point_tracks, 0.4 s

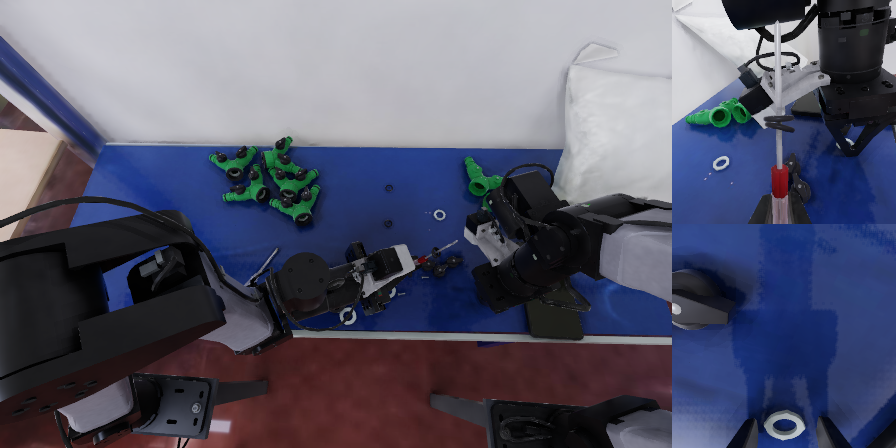R 261 115 530, 5 44 90, 95 -30 10, 36. L 116 62 488, 94 -25 22, 31 90 -29, 10. Camera 549, -4 -43 -90
0: (528.5, 270.3, 0.422)
1: (477.6, 298.3, 0.527)
2: (507.8, 287.4, 0.532)
10: (338.0, 287.3, 0.461)
11: (415.3, 273.6, 0.484)
12: (407.9, 255.3, 0.493)

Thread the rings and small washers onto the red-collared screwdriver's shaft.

0: (526.4, 269.7, 0.424)
1: (481.7, 296.0, 0.530)
2: (500.2, 289.3, 0.533)
10: (338.0, 287.2, 0.462)
11: (414.0, 270.5, 0.486)
12: (409.1, 258.2, 0.492)
